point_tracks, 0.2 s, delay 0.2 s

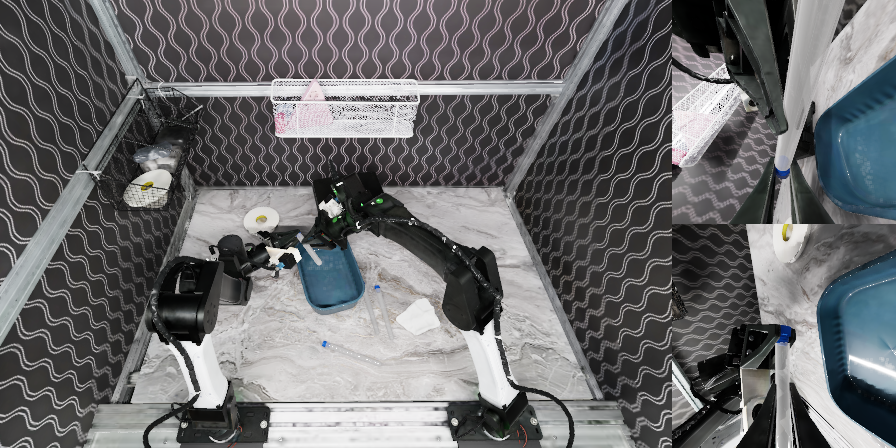R -71 46 862, -78 38 49, 62 52 59, 13. L -108 32 908, 80 -46 38, 29 86 42, 14. Camera 886, 0 -62 -78
0: (345.4, 224.2, 0.802)
1: (303.9, 238.8, 0.852)
2: (312.4, 245.0, 0.871)
10: (256.4, 257.9, 0.863)
11: (298.1, 241.3, 0.916)
12: (293.9, 230.6, 0.901)

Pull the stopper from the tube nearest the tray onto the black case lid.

0: (352.6, 229.5, 0.783)
1: (313.7, 249.8, 0.837)
2: (319.4, 253.3, 0.848)
10: (248.2, 250.8, 0.903)
11: (282.0, 231.3, 0.980)
12: (276.7, 222.5, 0.971)
